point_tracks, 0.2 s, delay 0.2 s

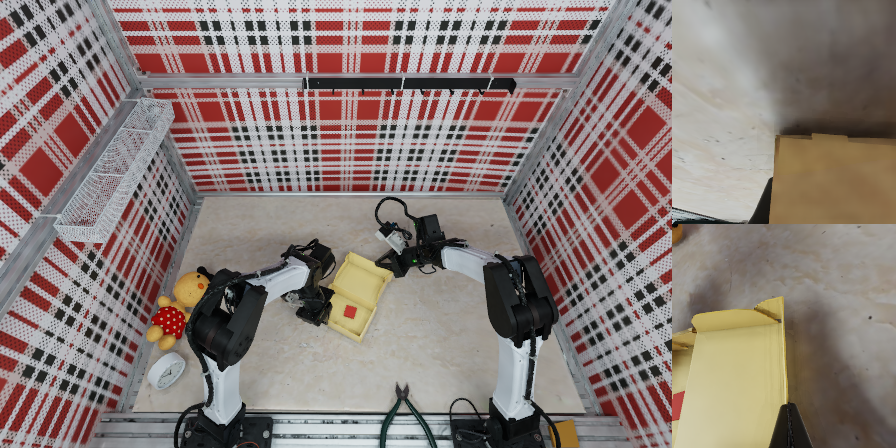R 130 116 986, -76 24 61, 49 -42 77, 2. L -32 266 918, 26 72 64, 49 -67 56, 2. Camera 911, 0 -62 -78
0: (416.4, 255.9, 0.912)
1: (378.4, 264.9, 0.977)
2: (381.2, 261.2, 0.994)
10: (310.9, 294.6, 0.841)
11: (326.4, 317.0, 0.924)
12: (322.4, 323.6, 0.911)

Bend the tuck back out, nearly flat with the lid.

0: (418.4, 253.4, 0.926)
1: (378.6, 265.5, 0.970)
2: (380.4, 263.3, 0.987)
10: (311.3, 294.0, 0.841)
11: (327.6, 316.7, 0.922)
12: (323.9, 322.8, 0.911)
